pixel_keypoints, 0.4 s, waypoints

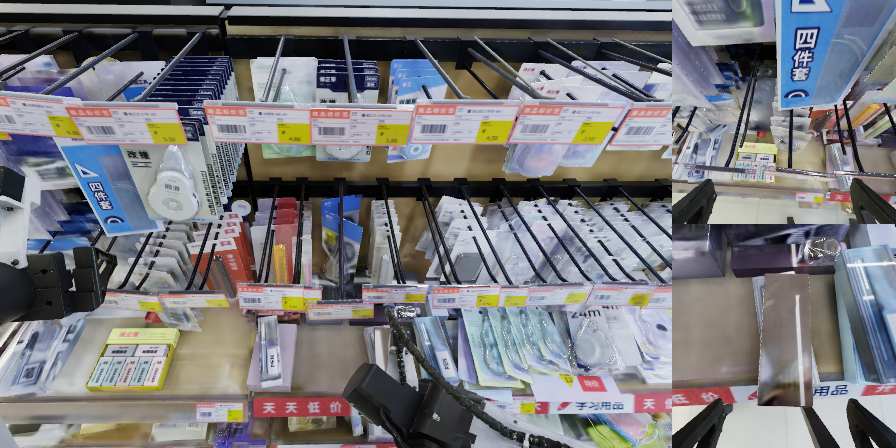R 104 295 655, 1 11 99, 100 4 -1, 88. L -316 48 421, -7 -16 99, 100 -5 6, 93. Camera 749, 1 -73 -69

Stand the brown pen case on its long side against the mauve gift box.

R561721607526692589578696588 L200657538325590524236606536
